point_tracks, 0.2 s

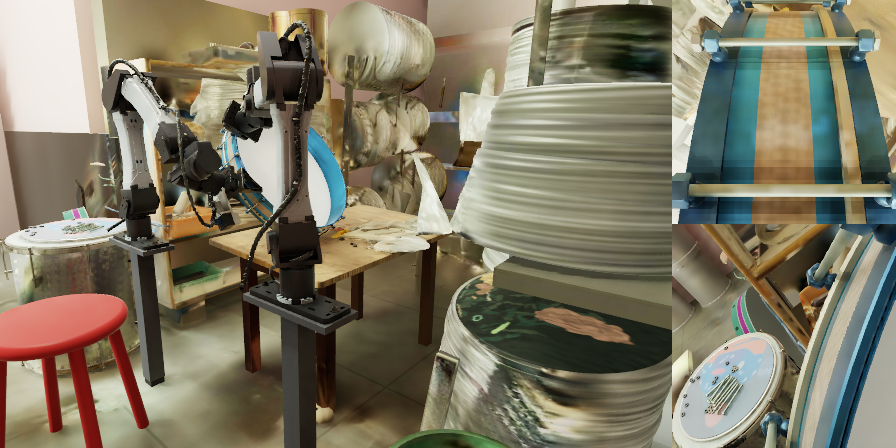R -281 -251 1123, -63 6 78, 72 41 56, 16. L -218 -71 1068, 71 23 67, -69 43 58, 71. Camera 325, 0 -98 -22
0: (251.7, 118.2, 1.030)
1: (224.4, 125.8, 1.113)
2: (236.0, 133.1, 1.133)
10: (206.4, 181.6, 0.988)
11: (239.7, 203.9, 1.094)
12: (260.3, 187.0, 1.042)

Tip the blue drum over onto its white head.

0: (252.8, 118.8, 1.032)
1: (228.8, 127.9, 1.121)
2: (234.9, 132.5, 1.131)
10: (206.0, 181.5, 0.986)
11: (244.2, 200.8, 1.079)
12: (255.3, 191.4, 1.050)
